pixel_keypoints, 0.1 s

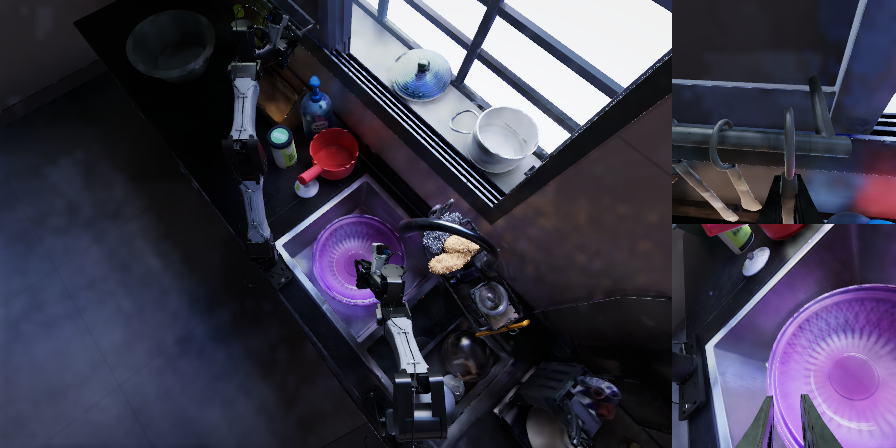R 77 124 1030, -43 -49 76, 86 3 51, 21. L -131 -565 1010, 70 -56 44, 70 67 -26, 9. Camera 1101, 0 -34 -94

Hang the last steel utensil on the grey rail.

R544593500518558498530558502 L430251509461234510457229508
